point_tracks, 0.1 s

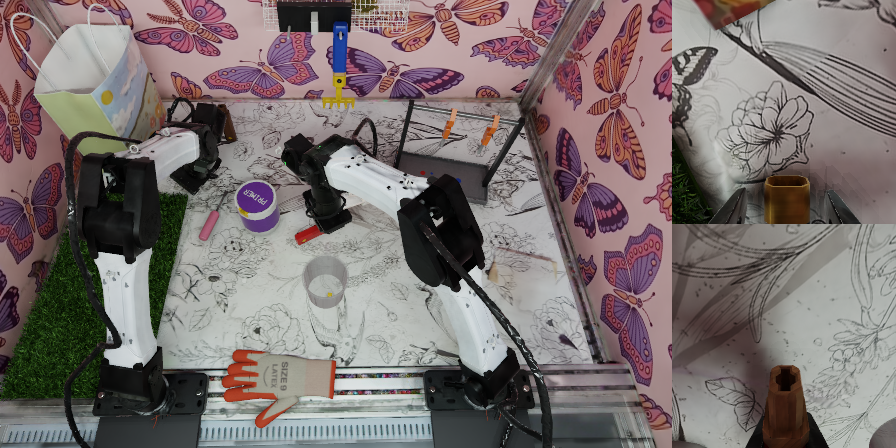R -18 3 910, 0 46 89, 48 78 -41, 20. L -348 -110 997, -44 19 88, 50 -76 41, 47. Camera 849, 2 -48 -88
0: (326.7, 197.0, 0.803)
1: (323.5, 218.4, 0.918)
2: (332.1, 232.5, 0.901)
10: (199.3, 162.5, 0.892)
11: (200.7, 168.7, 1.011)
12: (182.9, 188.4, 0.984)

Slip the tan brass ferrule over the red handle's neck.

0: (326.7, 197.0, 0.803)
1: (325.6, 221.8, 0.913)
2: (329.9, 228.9, 0.905)
10: (199.1, 161.9, 0.893)
11: (201.0, 168.3, 1.012)
12: (183.1, 188.1, 0.984)
